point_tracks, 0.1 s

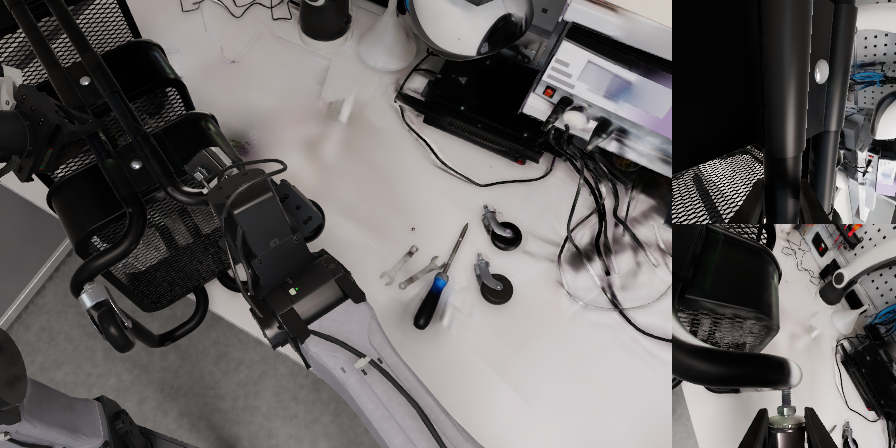R -88 -31 677, -20 -45 87, 74 -65 -16, 27. L -325 -121 713, 47 -19 86, 58 -67 -47, 23. Camera 969, 0 -42 -91
0: (274.7, 245.4, 0.572)
1: (251.2, 211.2, 0.680)
2: (278.7, 186.3, 0.673)
10: (-6.0, 136.0, 0.610)
11: (93.2, 119.0, 0.703)
12: (80.9, 143.7, 0.723)

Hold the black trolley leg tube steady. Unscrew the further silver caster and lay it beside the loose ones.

0: (276.2, 245.6, 0.571)
1: (259.5, 204.1, 0.677)
2: (271.3, 193.6, 0.673)
10: (-5.7, 136.6, 0.608)
11: (90.5, 125.8, 0.706)
12: (84.9, 137.3, 0.715)
